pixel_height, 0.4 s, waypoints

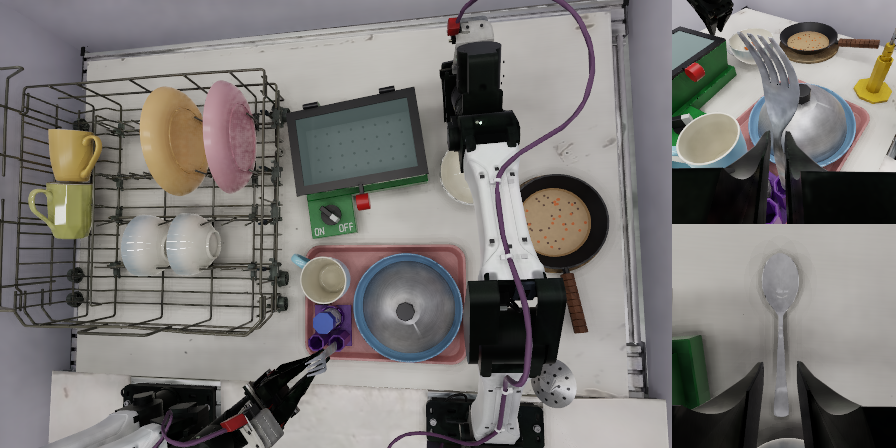R 73 808 288, -5 77 63, 100 0 8, 26. L -162 686 -155, 78 0 62, 62 6 -78, 9. Camera 876, -19 98 8, 98 19 0

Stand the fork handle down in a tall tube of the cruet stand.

R463098068500500500501 L328356159498500509491
